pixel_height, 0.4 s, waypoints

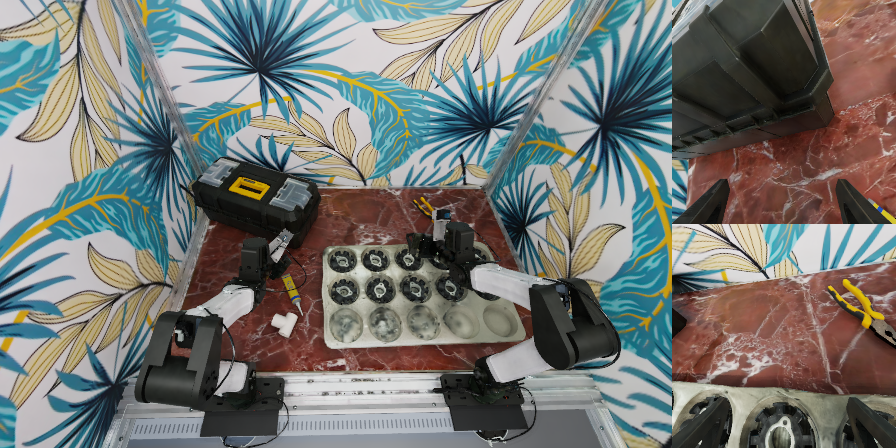R 286 748 539, -24 53 81, 96 23 14, 92. L -179 753 493, 8 52 85, 79 49 -38, 76. Camera 862, 1 79 62, 100 -2 0

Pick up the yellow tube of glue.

R390272079415493483500 L284268091463570570481
